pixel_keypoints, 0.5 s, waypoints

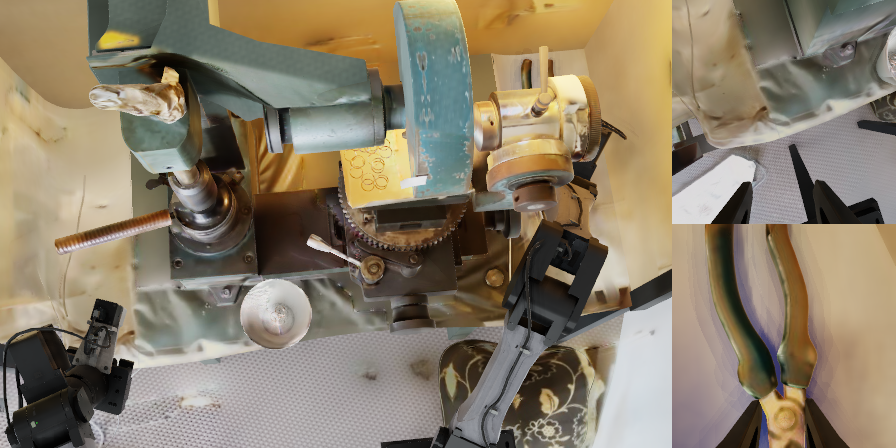R 379 -149 1496, 3 -44 90, 100 6 -1, 32. L -319 200 1196, 10 -14 98, 97 24 -7, 45. Camera 1367, 0 -26 -97

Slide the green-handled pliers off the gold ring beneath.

R725414499693374499729378499 L245751500299717500259701500
